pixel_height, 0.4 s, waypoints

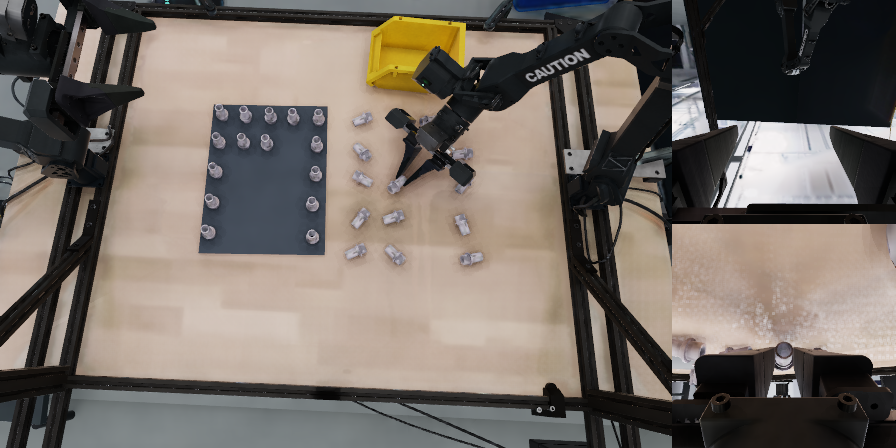R 136 747 305, -57 59 -57, 71 -1 -71, 15. L -212 406 305, 100 4 -4, 4 -1 100, 80. Camera 768, 1 96 28, 100 -1 0

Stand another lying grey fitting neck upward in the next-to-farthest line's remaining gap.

R407172045500500500489 L139058361
